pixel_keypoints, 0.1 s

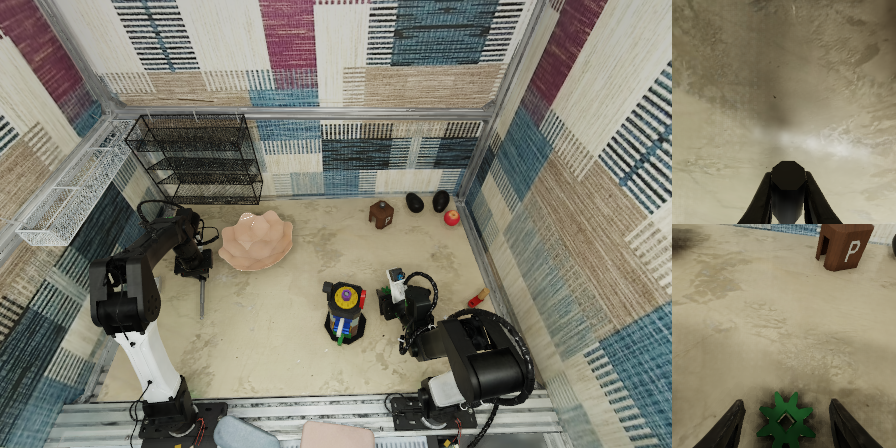R 159 200 945, -28 -34 90, 95 -25 20, 61. L -417 161 975, -2 63 78, 97 -17 16, 20. Camera 893, -1 -64 -77

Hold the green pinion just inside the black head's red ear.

R570635513538607511565594513 L354545500372576499363578501
